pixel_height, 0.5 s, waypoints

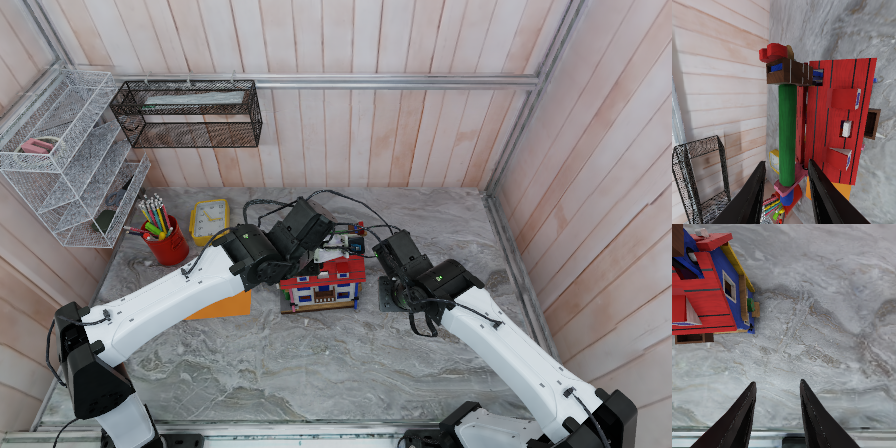R 129 680 375, -1 88 48, 100 0 3, 42. L -50 607 455, 17 68 72, 8 71 -70, 44. Camera 877, 0 77 64, 100 0 0

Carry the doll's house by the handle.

R398294197500500500501 L318237249499502498501
